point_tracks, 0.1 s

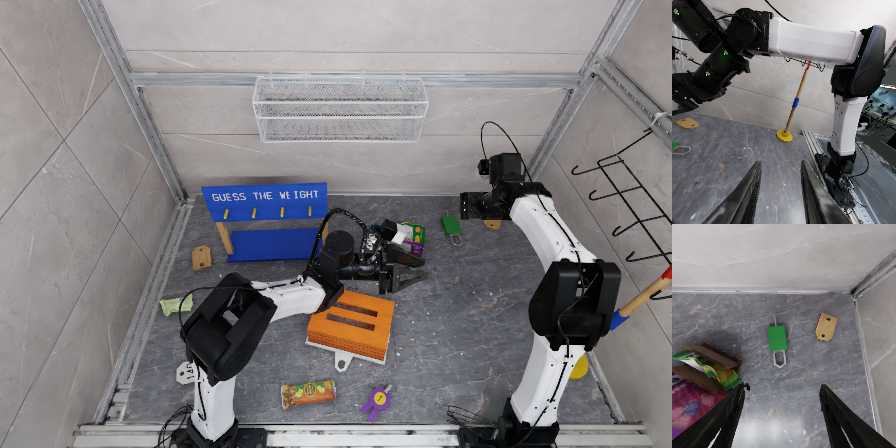R 378 -40 961, 4 7 100, 100 0 -4, 73. L 179 94 758, 100 2 -6, -6 55 -84, 38. Camera 891, 1 -64 -77
0: (494.6, 203.5, 0.842)
1: (459.0, 209.1, 0.963)
2: (494.0, 209.0, 0.960)
10: (363.4, 267.1, 0.765)
11: (422.0, 277.7, 0.734)
12: (418.3, 259.9, 0.782)

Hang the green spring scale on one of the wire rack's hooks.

0: (487.6, 205.9, 0.881)
1: (452.7, 213.6, 1.000)
2: (485.9, 212.8, 1.001)
10: (363.4, 267.1, 0.765)
11: (422.0, 277.7, 0.734)
12: (418.3, 259.8, 0.782)
